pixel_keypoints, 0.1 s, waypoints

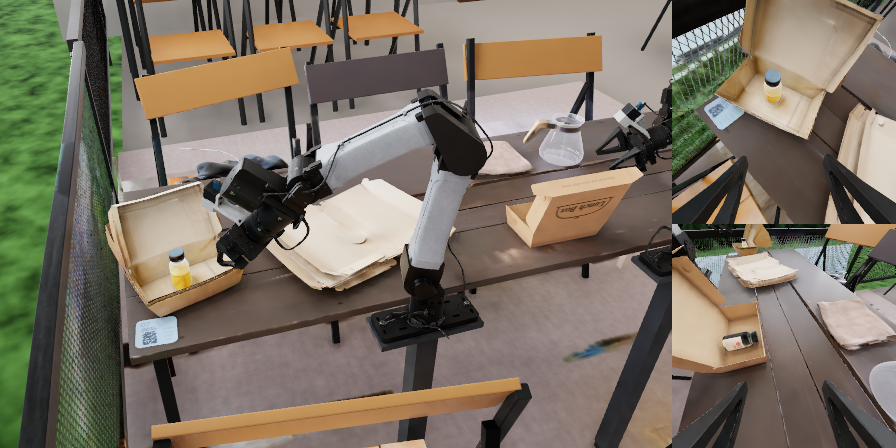R 660 -158 1462, -88 40 24, -4 -57 82, 79. L -188 44 1128, -56 40 73, 47 -57 67, 79. Camera 831, 0 -82 -57

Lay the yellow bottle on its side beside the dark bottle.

R819371500779419498760388502 L404507535382519525351564516
